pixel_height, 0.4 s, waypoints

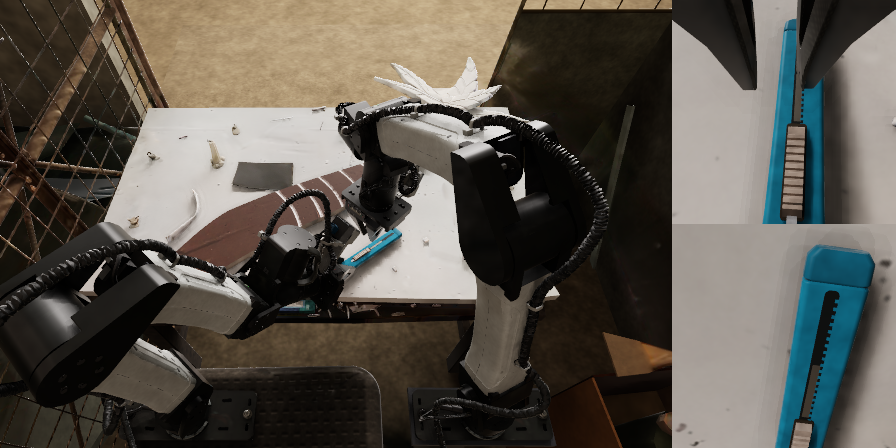R 57 651 410, -6 99 -9, 72 -2 -69, 16. L 10 682 358, 62 58 53, 68 -5 -74, 24. Camera 705, -1 84 55, 100 1 0

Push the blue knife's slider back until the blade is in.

R365235047501503501499 L342260027507495500476
